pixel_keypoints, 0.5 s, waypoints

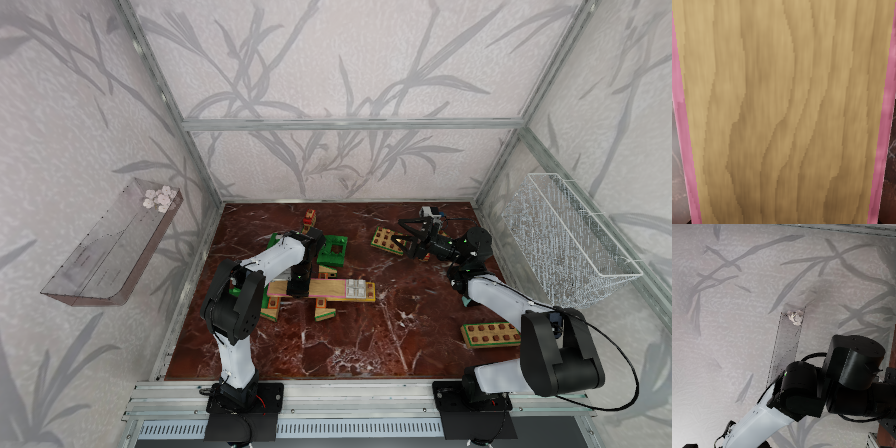R 171 19 740, -93 -35 16, -6 53 84, 80. L -123 210 905, -15 63 76, 4 -77 64, 63. Camera 886, -1 -64 -77

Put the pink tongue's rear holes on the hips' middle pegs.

R606534500567497505558523496 L466567503465586489462603518
